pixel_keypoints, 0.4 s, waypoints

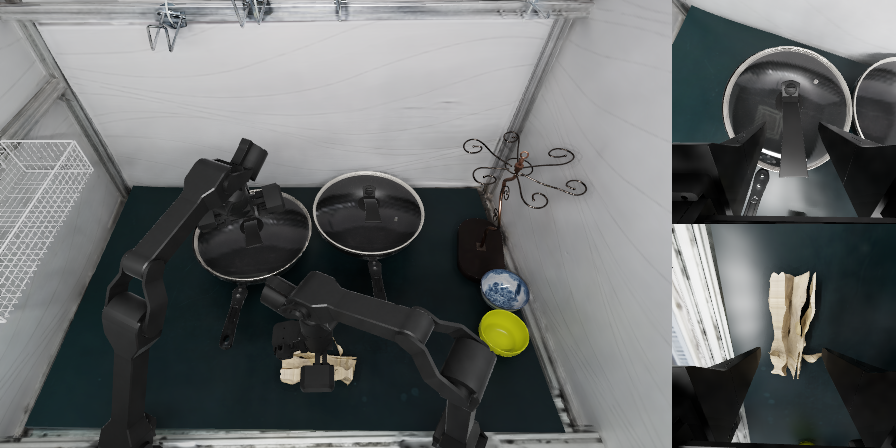R -32 275 808, 2 66 75, -1 -75 66, 70. L -211 -20 897, -8 21 97, 95 -27 14, 59. Camera 890, 0 -65 -76

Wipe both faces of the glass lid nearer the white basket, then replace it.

done
